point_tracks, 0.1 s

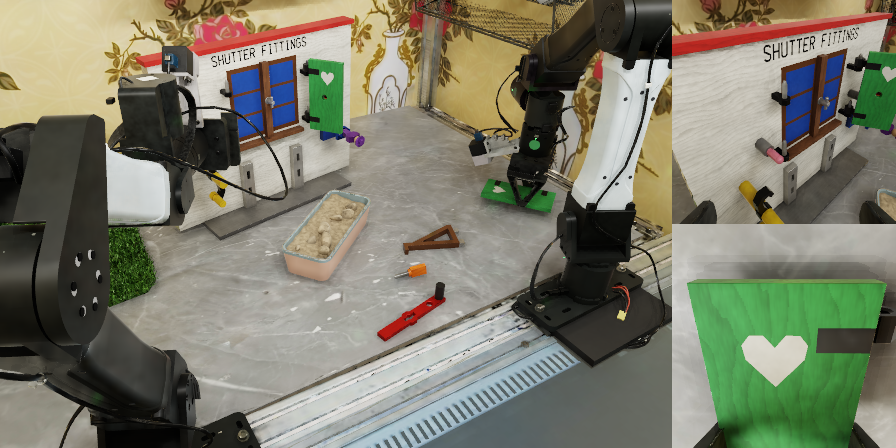R 356 -60 1002, 2 82 58, 45 -52 73, 62. L -181 -137 734, 6 -46 89, 100 3 -5, 75. Camera 545, 0 -83 -56
0: (538.3, 133.6, 0.933)
1: (521.2, 202.7, 0.972)
2: (529.3, 181.8, 1.032)
10: (177.0, 154.4, 0.628)
11: (239.2, 124.8, 0.732)
12: (170.8, 123.6, 0.737)

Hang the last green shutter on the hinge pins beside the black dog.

0: (542.6, 113.1, 0.902)
1: (523.3, 179.5, 0.957)
2: (527.1, 169.5, 0.987)
10: (177.0, 154.4, 0.628)
11: (239.2, 124.8, 0.732)
12: (170.9, 123.6, 0.737)
